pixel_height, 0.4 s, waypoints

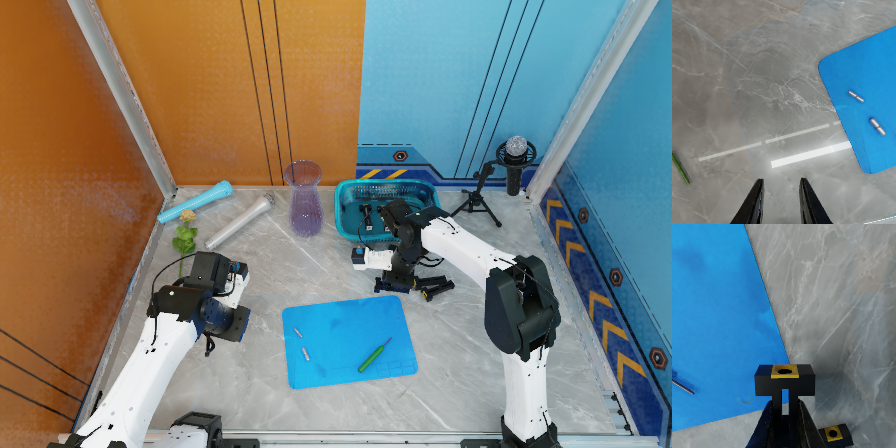R 133 829 494, -23 97 -1, 17 5 99, 16. L -211 767 360, 9 94 32, 97 0 -26, 27. Camera 900, 0 77 64, 100 -1 0

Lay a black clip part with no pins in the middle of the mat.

R346323074505483503484 L234324133500500500501
